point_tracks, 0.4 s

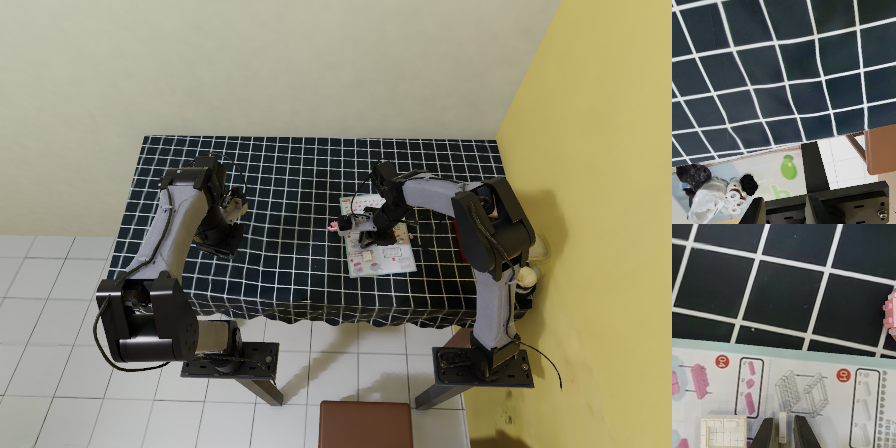R 73 49 980, -44 56 70, -20 -82 53, 13. L -244 64 834, 1 53 85, 96 24 -16, 25. Camera 879, -1 -52 -85
0: (388.2, 216.4, 0.896)
1: (365.1, 248.0, 0.972)
2: (362.1, 237.3, 0.989)
10: (211.1, 224.2, 0.732)
11: (236.0, 255.3, 0.830)
12: (217.4, 250.3, 0.838)

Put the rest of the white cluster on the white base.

0: (388.1, 216.4, 0.896)
1: (364.6, 246.2, 0.975)
2: (362.7, 239.3, 0.986)
10: (211.1, 224.2, 0.732)
11: (236.2, 255.4, 0.830)
12: (217.3, 250.2, 0.838)
